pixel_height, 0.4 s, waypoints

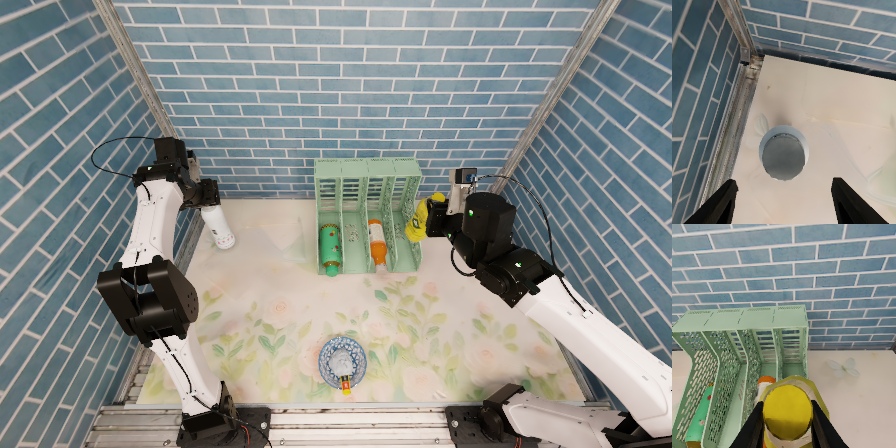R 235 454 441, -9 30 95, 100 5 8, 32. L -369 562 554, -15 81 56, 97 1 24, 69. Camera 800, 1 77 64, 100 -1 0

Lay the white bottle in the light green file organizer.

R426202305505498506480 L207203202500500500492
